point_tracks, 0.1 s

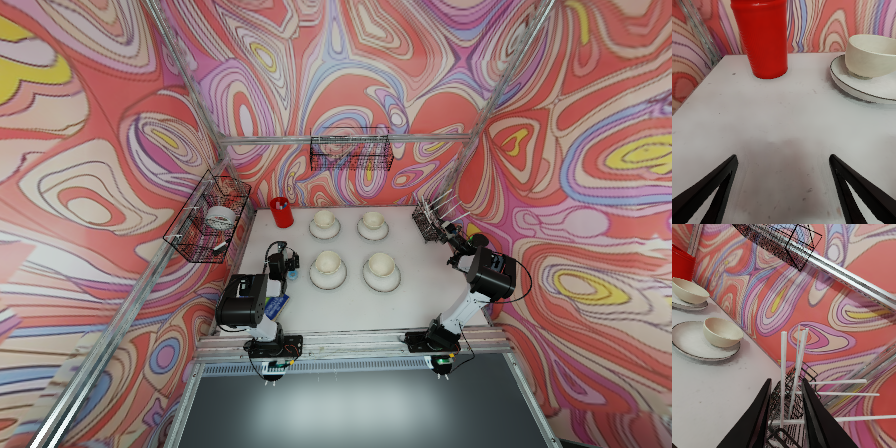R 468 -5 896, -52 -70 49, 72 -67 -18, 31. L -247 155 952, -8 -38 92, 100 -3 7, 93. Camera 882, 0 -64 -76
0: (458.0, 242.1, 0.837)
1: (432.1, 226.5, 0.900)
2: (441.1, 219.2, 0.891)
10: (281.6, 269.9, 0.842)
11: (297.6, 254.8, 0.956)
12: (274.4, 255.7, 0.948)

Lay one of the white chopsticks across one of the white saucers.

0: (453.2, 238.5, 0.847)
1: (427.9, 223.3, 0.910)
2: (436.6, 216.1, 0.901)
